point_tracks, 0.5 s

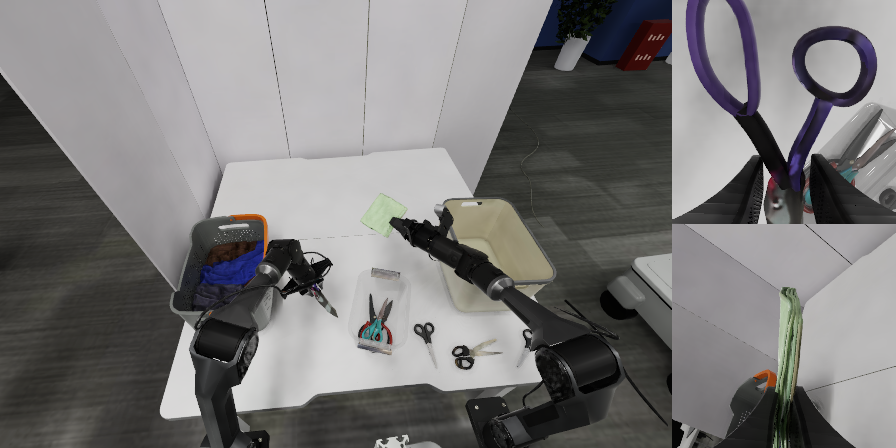R 165 -4 809, -65 -43 63, 51 38 78, 6. L -63 192 886, 27 58 77, 82 -56 13, 26. Camera 936, -3 -69 -73
0: (434.7, 243.3, 0.734)
1: (395.1, 220.6, 0.799)
2: (398.5, 224.3, 0.820)
10: (300.2, 269.8, 0.794)
11: (321.3, 284.0, 0.889)
12: (308.4, 293.1, 0.883)

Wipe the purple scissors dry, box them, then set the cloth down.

0: (434.7, 243.3, 0.734)
1: (395.5, 221.1, 0.801)
2: (398.0, 223.9, 0.817)
10: (293.4, 272.6, 0.742)
11: (315.4, 286.9, 0.837)
12: (311.5, 293.1, 0.831)
